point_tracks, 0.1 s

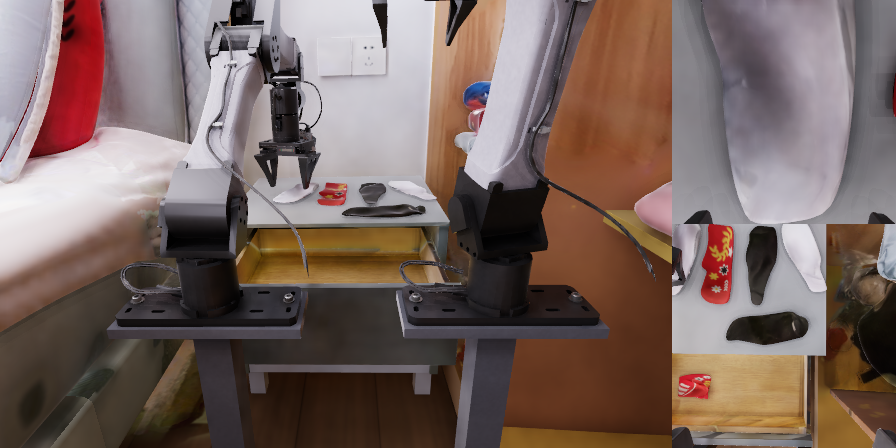R 121 -282 622, 3 66 75, 100 -2 -3, 92. L -102 -92 903, 2 95 32, 92 10 -37, 77. Camera 594, -3 -94 -35
0: (427.2, -57.1, 0.532)
1: (379.3, 37.5, 0.624)
2: (454.4, 35.3, 0.621)
10: (285.7, 125.4, 0.865)
11: (309.3, 183.2, 0.885)
12: (269.8, 180.4, 0.921)

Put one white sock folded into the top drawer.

0: (427.3, -57.2, 0.532)
1: (379.4, 37.4, 0.624)
2: (454.5, 35.2, 0.621)
10: (287.0, 133.2, 0.872)
11: (310.5, 190.4, 0.894)
12: (271.2, 186.9, 0.930)
